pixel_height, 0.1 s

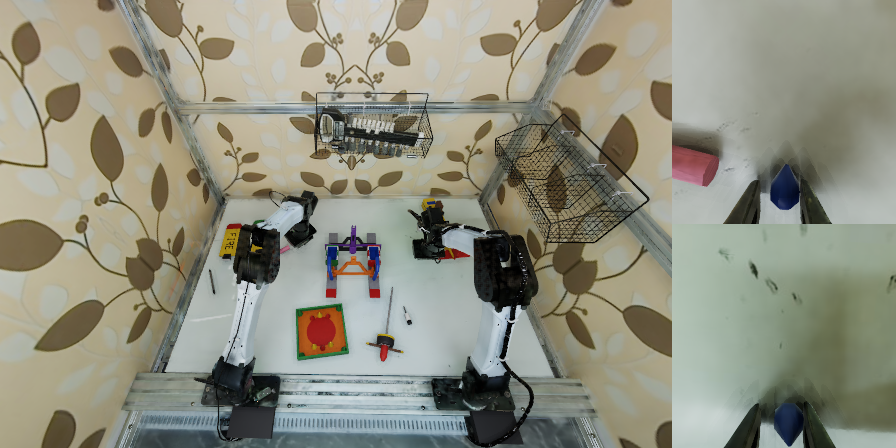R 295 856 560, -1 94 33, 100 0 3, 26. L -156 856 614, -13 98 12, 74 2 68, 24. Camera 871, -2 77 64, 100 2 0

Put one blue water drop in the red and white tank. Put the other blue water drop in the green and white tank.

R422254015500500500492 L301244009500501499491
